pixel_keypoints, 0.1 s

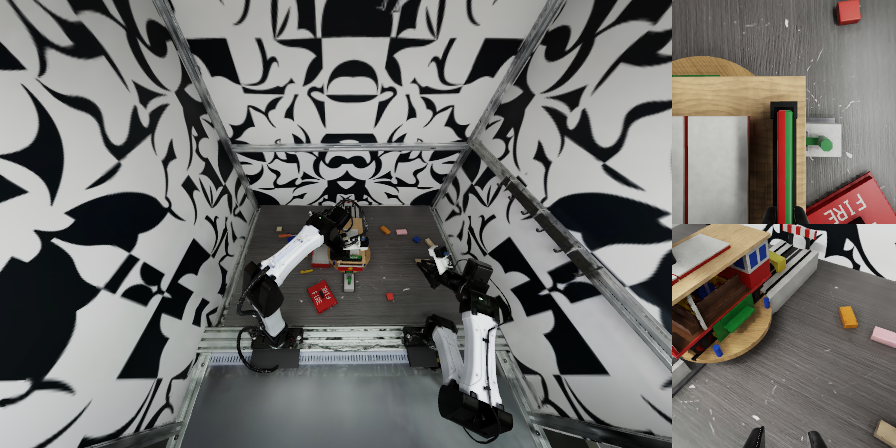R 330 152 729, -49 -30 82, 84 -42 34, 20. L 45 130 770, 43 55 71, -2 80 -60, 5. Camera 904, 1 -62 -78

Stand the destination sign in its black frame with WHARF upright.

R616584500581564497590554503 L498527511511551514511547504
